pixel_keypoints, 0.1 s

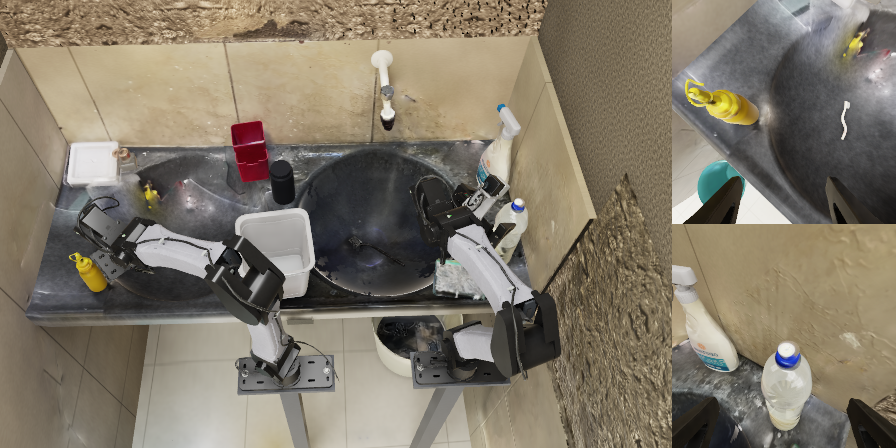R 334 -27 1264, 80 -24 56, 54 69 -48, 92. L -462 66 1293, -39 10 91, 72 -58 37, 62. Camera 1290, 0 -54 -84

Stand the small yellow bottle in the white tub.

R619501500 L276543492286527491255559493
